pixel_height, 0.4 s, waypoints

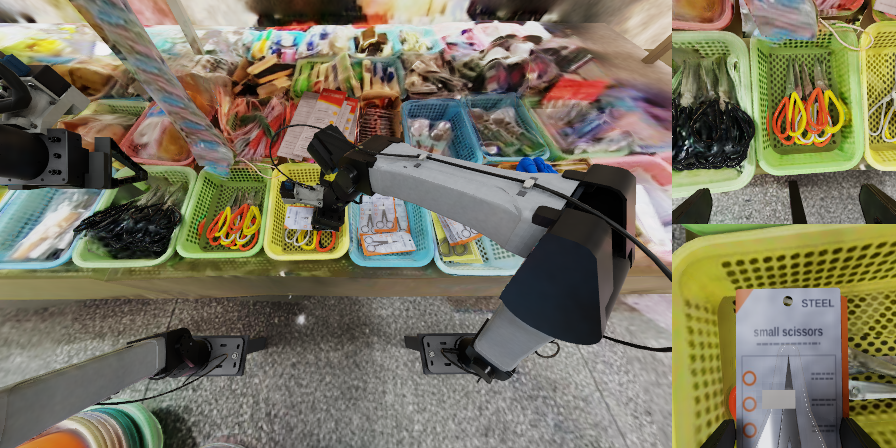R -50 447 254, -46 89 6, 7 -3 100, 63. L -365 247 220, 2 88 47, 100 -2 -1, 92. Camera 575, -1 89 46, 100 1 0

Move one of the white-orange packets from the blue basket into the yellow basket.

R315228079497491497493 L111174329500500500500
